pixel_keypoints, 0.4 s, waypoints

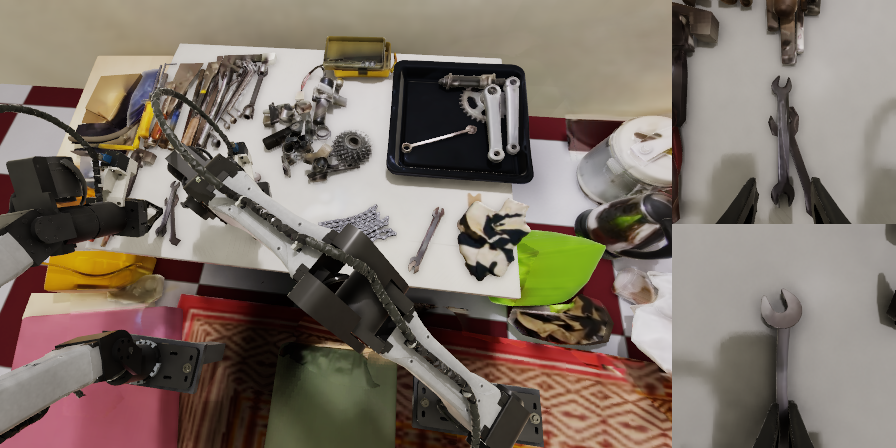R -172 -43 664, 1 -1 100, 99 -14 -1, 9. L -381 -27 624, 12 -17 98, 99 9 -11, 39. Camera 618, -6 -32 -94

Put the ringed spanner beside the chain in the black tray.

R394432310413446347423444347 L262495500326482501302479500
